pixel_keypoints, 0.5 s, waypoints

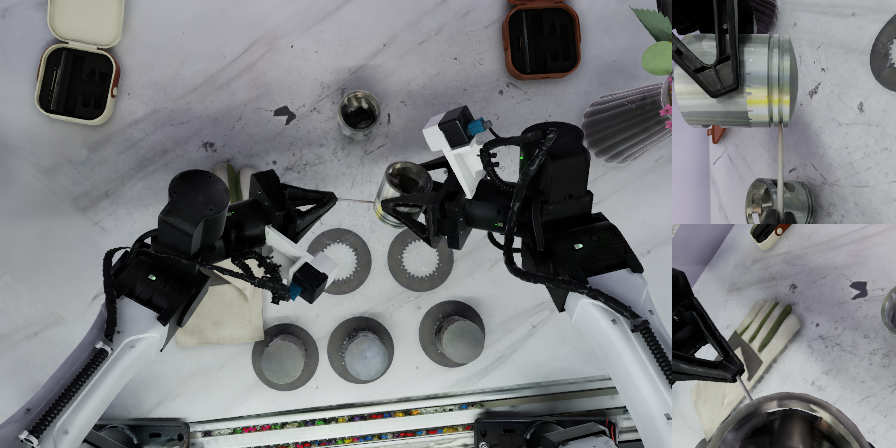R 81 -40 717, -86 -18 47, 47 -61 64, 59. L -13 -28 726, 85 -28 44, -17 64 75, 2. Camera 865, 2 -5 -100

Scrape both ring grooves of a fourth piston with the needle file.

R656503474556469518575447479 L403545473486493485489479490
